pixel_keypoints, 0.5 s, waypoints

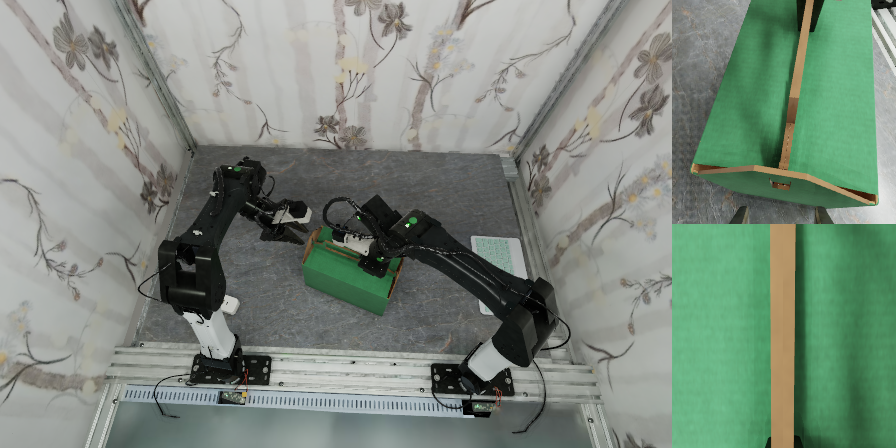R 73 95 880, -30 36 88, 39 -80 46, 6. L -88 29 893, 76 49 44, -26 84 -49, 32. Camera 974, 0 -50 -86

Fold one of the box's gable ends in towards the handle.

R549535500528561502531553498 L434488505471538503477507507
